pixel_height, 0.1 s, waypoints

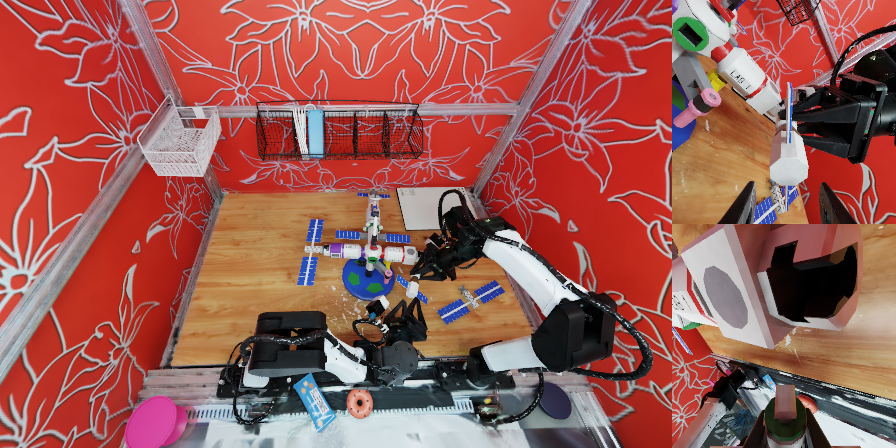R 235 683 384, -62 78 -3, 75 58 -32, 24. L 199 686 297, 38 2 92, 54 -82 -20, 44. Camera 863, 0 77 64, 100 -1 0

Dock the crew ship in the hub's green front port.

R417274179499500499477 L410299178500500501501
